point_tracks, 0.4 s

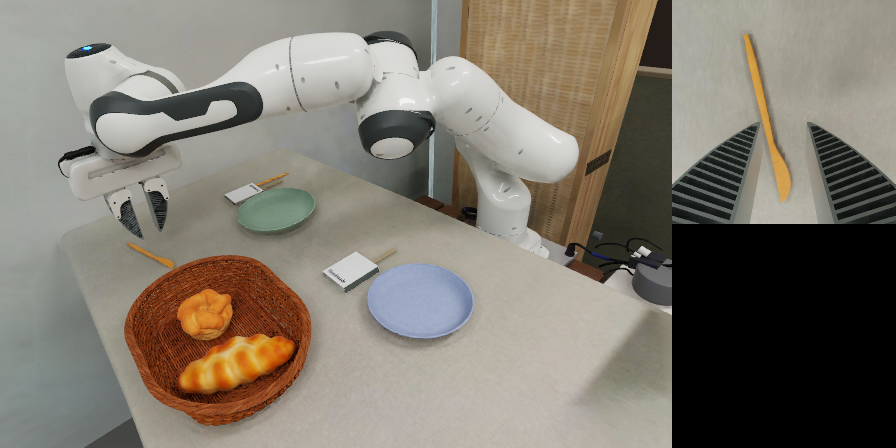R -407 9 877, -5 76 65, 74 -41 53, 35. Camera 514, -11 -82 -56
0: (132.8, 182.5, 0.799)
1: (135.4, 233.5, 0.862)
2: (160.6, 223.0, 0.892)

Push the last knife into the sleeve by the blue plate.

0: (127.0, 191.5, 0.796)
1: (130.0, 242.0, 0.859)
2: (153.8, 229.0, 0.893)
